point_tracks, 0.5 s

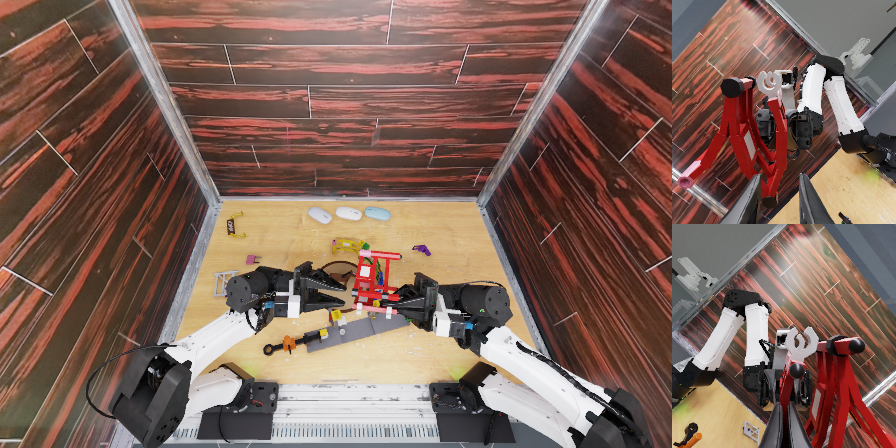R 100 155 545, -95 0 -32, 6 -99 -16, 6. L 4 144 575, 93 11 -35, -6 99 16, 25. Camera 911, 0 -62 -78
0: (440.0, 299.4, 0.584)
1: (387.6, 311.1, 0.547)
2: (388.8, 298.4, 0.543)
10: (286.5, 284.0, 0.617)
11: (337.4, 305.6, 0.579)
12: (338.9, 284.5, 0.572)

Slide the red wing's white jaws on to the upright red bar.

0: (440.0, 299.4, 0.584)
1: (387.7, 309.7, 0.546)
2: (388.6, 299.9, 0.543)
10: (293.5, 285.7, 0.612)
11: (345.6, 306.8, 0.575)
12: (346.9, 286.0, 0.568)
